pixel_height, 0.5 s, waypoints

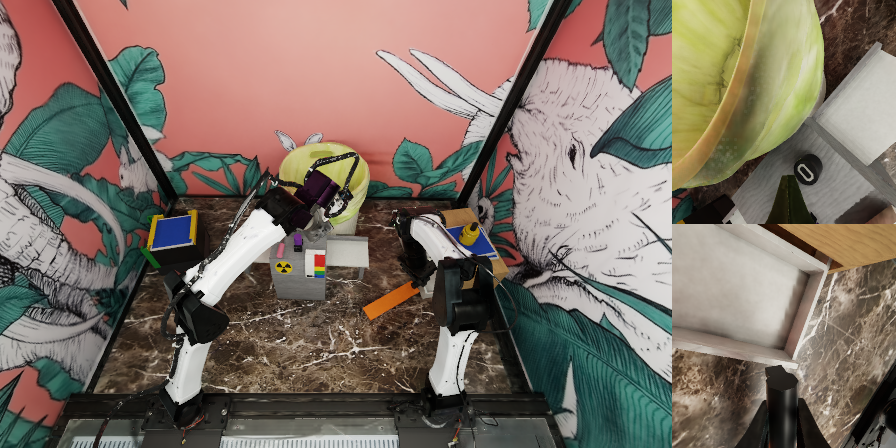R 271 798 443, 31 93 -19, 48 -33 -82, 19. L -35 631 527, 12 79 60, 57 44 -70, 0. Camera 904, 2 77 63, 100 -3 0

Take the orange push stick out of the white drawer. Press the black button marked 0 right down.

R416314079499581500481 L317221273500500500500
